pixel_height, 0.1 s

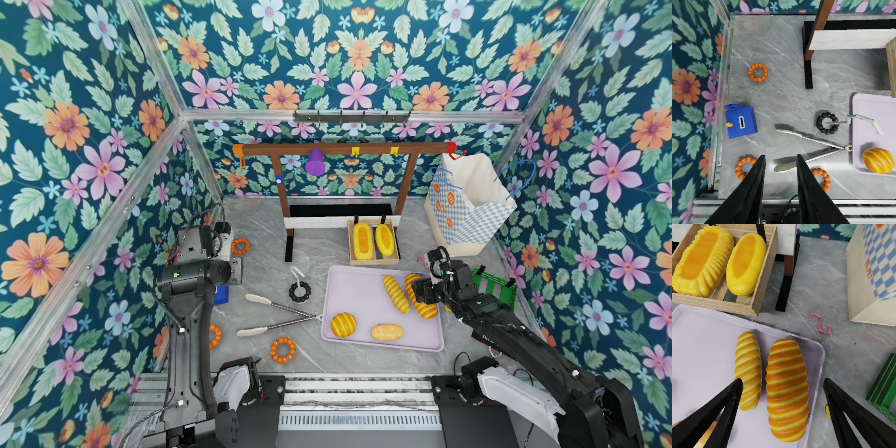R 288 780 399, -17 72 67, 97 2 23, 86. L -266 644 367, 0 83 56, 100 0 0, 31. Camera 901, 1 78 63, 100 -1 0

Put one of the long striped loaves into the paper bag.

R426288102504497501501 L232269257500500500499
